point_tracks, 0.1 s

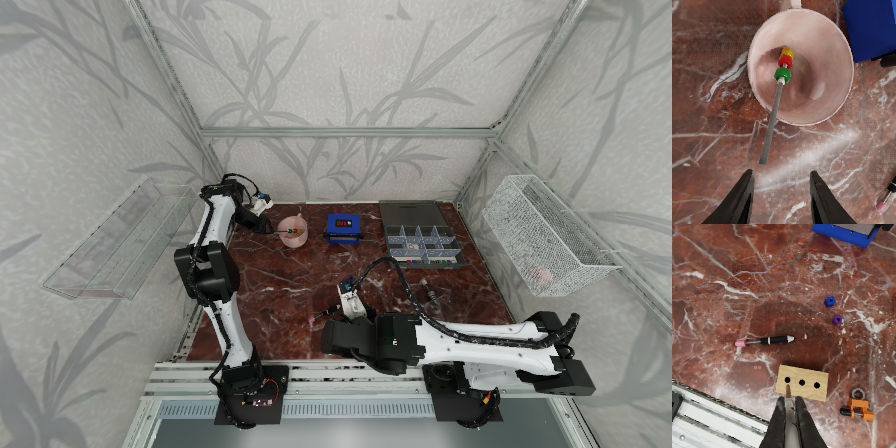R 34 244 579, -23 4 97, 93 -28 23, 6. L -263 26 820, 39 40 83, 88 12 -47, 39. Camera 798, -1 -63 -77
0: (364.1, 334.3, 0.463)
1: (344.0, 315.6, 0.576)
2: (352.7, 312.1, 0.582)
10: (244.4, 217.5, 0.720)
11: (273.3, 231.8, 0.806)
12: (262.2, 229.8, 0.833)

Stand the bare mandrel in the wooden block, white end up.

0: (364.4, 334.1, 0.462)
1: (345.2, 315.2, 0.577)
2: (352.0, 312.4, 0.581)
10: (245.3, 218.9, 0.724)
11: (274.1, 233.7, 0.808)
12: (263.0, 231.6, 0.836)
